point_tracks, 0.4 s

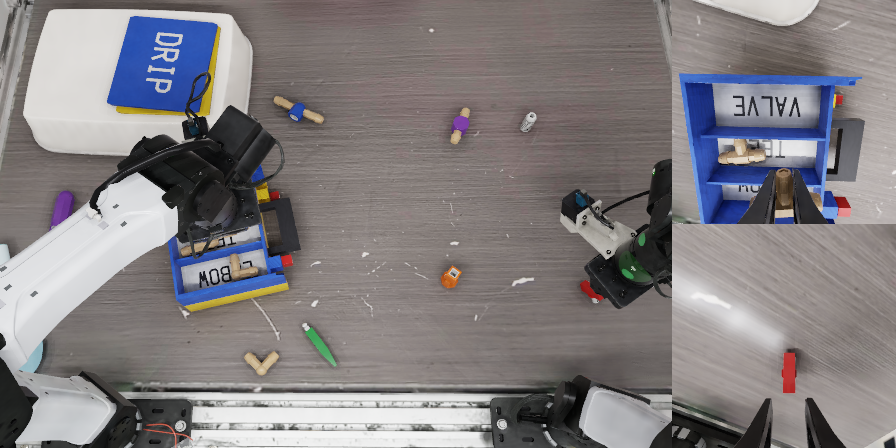R 367 77 797, 1 33 95, 84 -52 17, 25. L -150 -11 788, -6 11 99, 96 -25 8, 14. Camera 851, -2 -33 -94
0: (649.5, 256.8, 0.684)
1: (593.5, 289.9, 0.793)
2: (618.4, 272.2, 0.801)
10: (210.7, 203.7, 0.669)
11: (236.9, 213.0, 0.790)
12: (212.2, 219.3, 0.787)

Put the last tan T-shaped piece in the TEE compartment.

0: (649.5, 259.0, 0.687)
1: (594.8, 291.0, 0.797)
2: (619.1, 273.5, 0.804)
10: (215.0, 201.9, 0.670)
11: (237.5, 210.9, 0.790)
12: (223.0, 214.5, 0.789)
